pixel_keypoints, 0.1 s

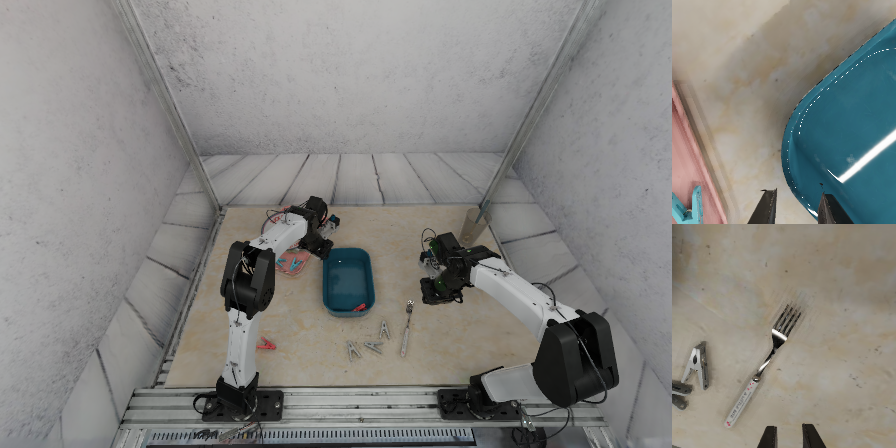R 268 219 821, -17 58 80, 97 -4 24, 16. L -45 104 969, 25 51 82, 78 40 -48, 22. Camera 879, -1 -67 -74

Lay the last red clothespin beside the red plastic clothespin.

R611587500587613501596611499 L483529451500563445490550456
